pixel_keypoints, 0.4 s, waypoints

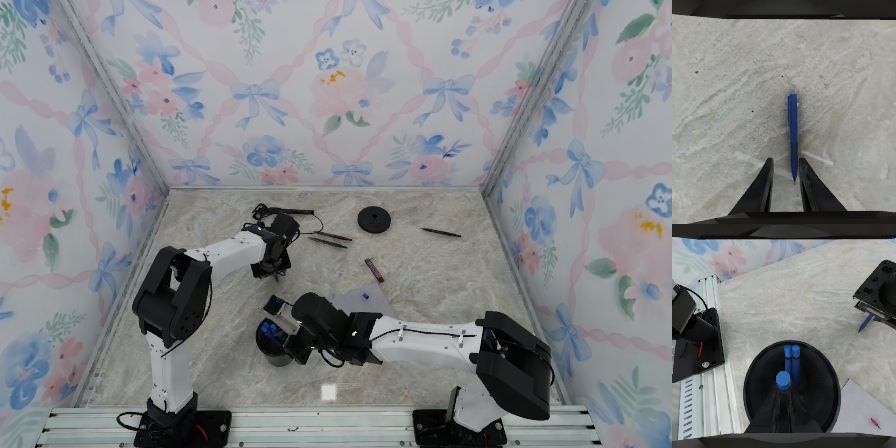R -126 252 768, -74 22 64, 38 -64 66, 9. L -192 126 987, -19 31 93, 93 -26 28, 28. Camera 888, 1 -63 -78

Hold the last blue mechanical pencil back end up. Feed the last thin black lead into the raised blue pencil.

R481665500442671503447661495 L435549499444556501426565500
